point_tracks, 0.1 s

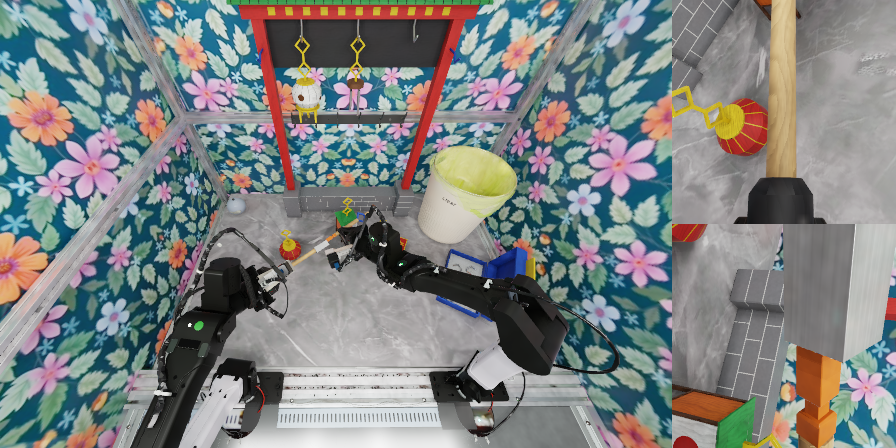R 19 25 731, -64 -37 67, -20 -77 -61, 11. L -167 143 638, 37 -17 91, 55 84 -6, 24. Camera 799, 0 -62 -78
0: (370.1, 248.8, 0.651)
1: (343.0, 235.7, 0.741)
2: (341.1, 228.3, 0.722)
10: (243.5, 295.7, 0.529)
11: (279.8, 282.6, 0.637)
12: (271.4, 269.1, 0.640)

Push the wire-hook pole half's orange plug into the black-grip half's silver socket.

0: (370.0, 248.4, 0.647)
1: (342.1, 233.7, 0.733)
2: (340.9, 229.0, 0.721)
10: (243.3, 295.4, 0.530)
11: (276.5, 278.3, 0.640)
12: (272.5, 272.3, 0.641)
